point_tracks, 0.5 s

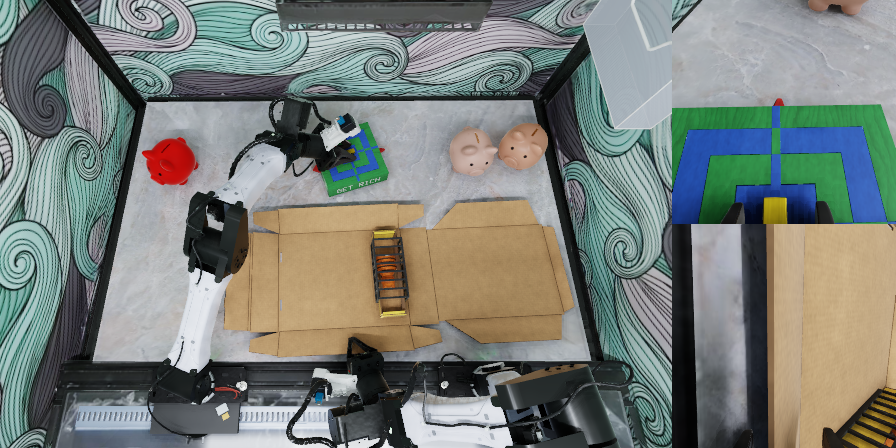R 37 269 819, -29 -41 86, -4 -90 -44, 33. L 31 -182 956, 78 -3 62, 31 88 -35, 34. Camera 893, 0 -35 -94
0: (374.4, 392.4, 0.715)
1: (353.5, 357.2, 0.830)
2: (353.1, 338.8, 0.807)
10: (308.9, 147.4, 0.882)
11: (351.7, 160.8, 0.947)
12: (344.9, 143.4, 0.965)

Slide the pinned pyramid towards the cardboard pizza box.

0: (373.1, 393.1, 0.716)
1: (351.9, 358.7, 0.831)
2: (351.3, 339.9, 0.808)
10: (308.7, 147.0, 0.883)
11: (351.4, 160.2, 0.948)
12: (344.4, 142.5, 0.967)
